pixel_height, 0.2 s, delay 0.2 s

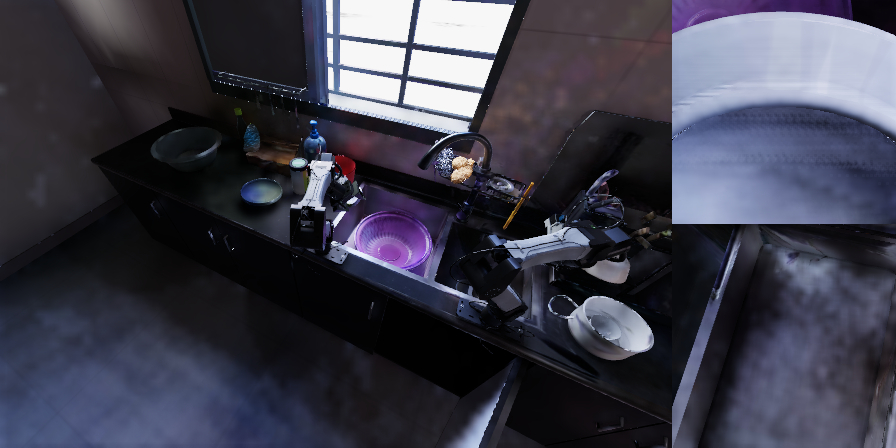R 615 680 518, 11 77 63, 98 4 -22, 44. L 70 718 791, 68 72 15, 73 -69 2, 83. Camera 1068, 0 73 69, 100 1 0

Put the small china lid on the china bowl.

R515238412524477505499 L369203378493509469493
